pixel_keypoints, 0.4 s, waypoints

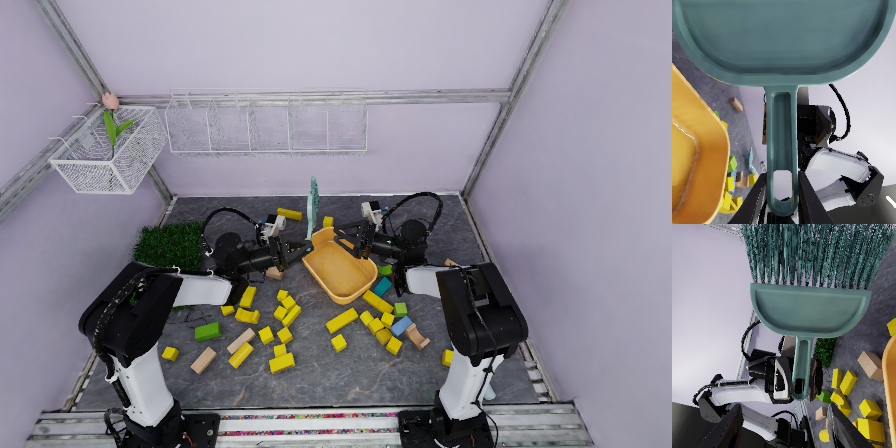R 5 27 731, -97 -23 11, 1 42 91, 59. L -72 58 738, 96 -25 12, -1 -46 -89, 20. Camera 790, -1 -64 -77

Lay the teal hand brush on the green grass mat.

R561540503515514501514534508 L426551497471531507472535483
